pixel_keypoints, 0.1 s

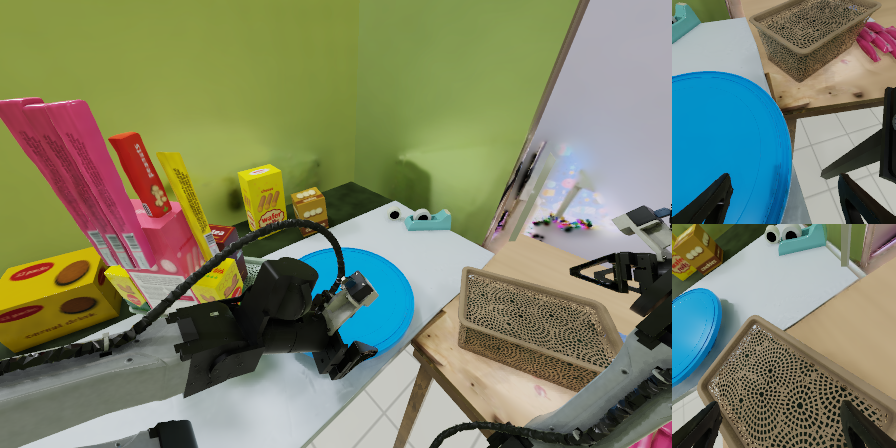R 475 93 469, -40 13 91, 91 17 38, 83. L 41 187 438, 77 25 58, 39 53 -75, 77. Camera 554, -1 -83 -55

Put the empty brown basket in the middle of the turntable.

R872619503756598513787611499 L478658506550685514522620499
